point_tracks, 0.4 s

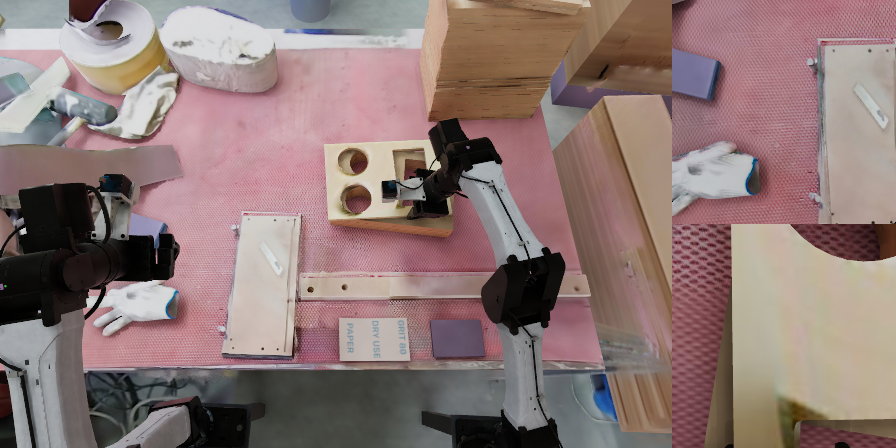R 170 -39 934, -37 35 86, -7 -93 35, 45. L -307 40 655, 2 -8 100, 100 3 -2, 95. Camera 917, 1 -38 -93
0: (441.4, 184.5, 0.830)
1: (412.2, 220.4, 0.922)
2: (408.4, 194.2, 0.945)
10: (100.2, 261.5, 0.536)
11: (180.4, 250.0, 0.654)
12: (109.9, 247.7, 0.657)

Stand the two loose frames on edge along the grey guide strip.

0: (441.4, 189.1, 0.838)
1: (414.1, 225.9, 0.929)
2: (410.4, 200.3, 0.954)
